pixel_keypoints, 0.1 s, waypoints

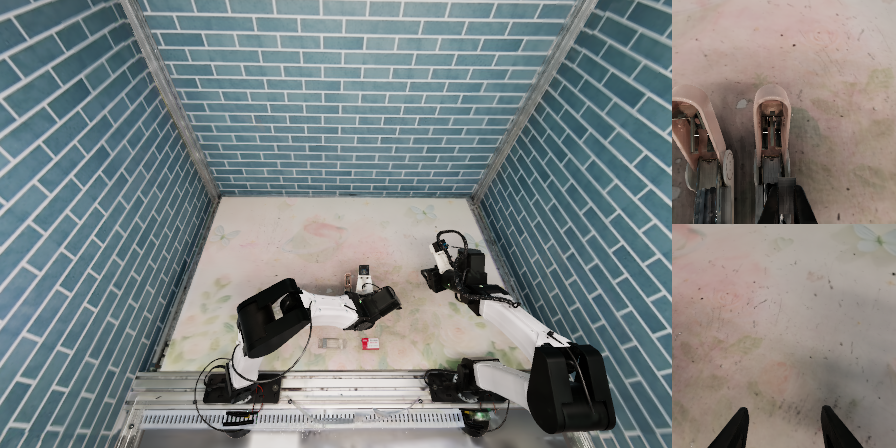R 306 151 897, -27 -10 96, 94 -25 24, 49. L 95 229 905, 11 -9 99, 99 -2 -11, 11. Camera 884, 1 -63 -77

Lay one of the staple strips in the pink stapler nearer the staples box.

R619585500586573502602566499 L526627501530606502523606500
